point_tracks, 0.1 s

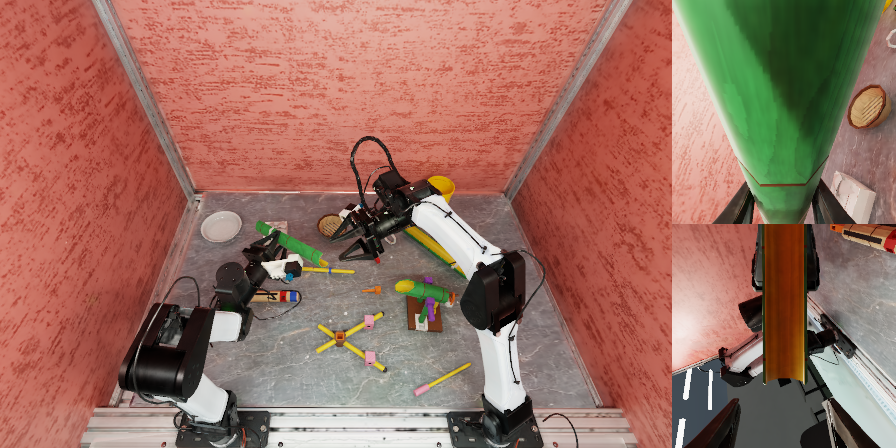R 8 55 756, -88 47 -5, 34 70 62, 58. L -145 41 857, 45 -71 54, 35 69 63, 40. Camera 883, 1 -63 -77
0: (385.8, 223.5, 0.762)
1: (333.7, 236.5, 0.732)
2: (345.2, 259.1, 0.781)
10: (252.7, 277.2, 0.793)
11: (285.1, 247.6, 0.876)
12: (274.6, 232.2, 0.839)

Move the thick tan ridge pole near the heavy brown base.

0: (384.9, 224.0, 0.763)
1: (332.8, 237.1, 0.733)
2: (344.5, 259.7, 0.782)
10: (252.6, 277.2, 0.793)
11: (281.6, 242.6, 0.864)
12: (278.1, 237.4, 0.851)
